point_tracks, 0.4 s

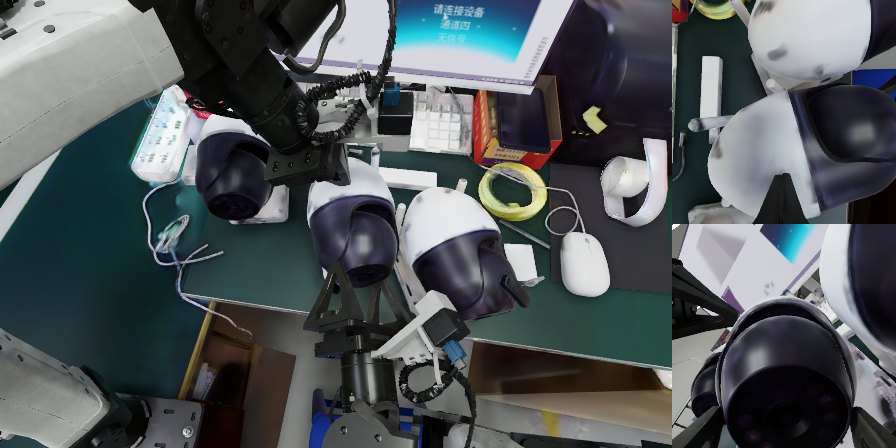R 29 67 426, -5 -88 47, 67 32 67, 80. L 6 -55 414, 50 42 76, -11 90 -42, 0. Camera 554, -5 -43 -90
0: (369.0, 389.0, 0.370)
1: (332.3, 270.2, 0.393)
2: (383.9, 287.9, 0.460)
10: (277.2, 109.2, 0.323)
11: (340.2, 184.6, 0.410)
12: (342.0, 170.2, 0.418)

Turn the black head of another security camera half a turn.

0: (371.0, 389.5, 0.371)
1: (322.7, 281.8, 0.425)
2: (401.0, 279.2, 0.430)
10: (283.5, 117.6, 0.340)
11: (337.7, 189.9, 0.429)
12: (339.4, 176.2, 0.438)
